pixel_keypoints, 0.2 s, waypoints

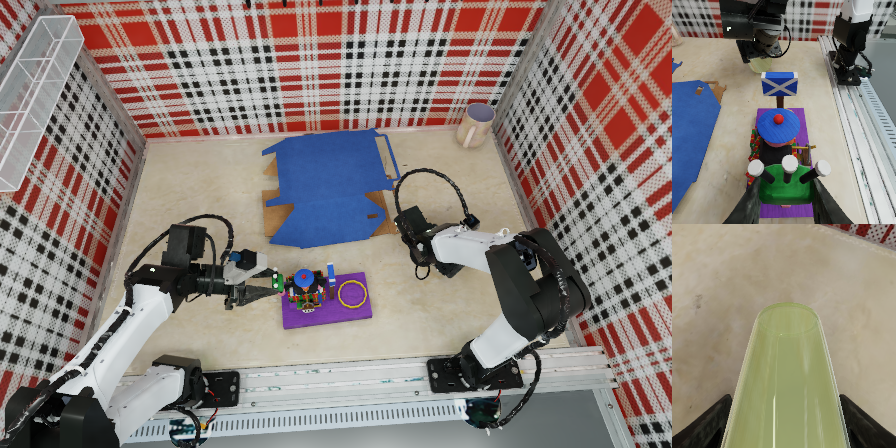R 293 65 928, 57 1 82, 57 71 -41, 76. L -131 121 744, 91 12 40, 11 85 -52, 37. Camera 874, 0 -52 -86

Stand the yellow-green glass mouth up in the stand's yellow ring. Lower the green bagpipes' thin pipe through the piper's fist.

R598537490604518490627554492 L376582500437603503437572496
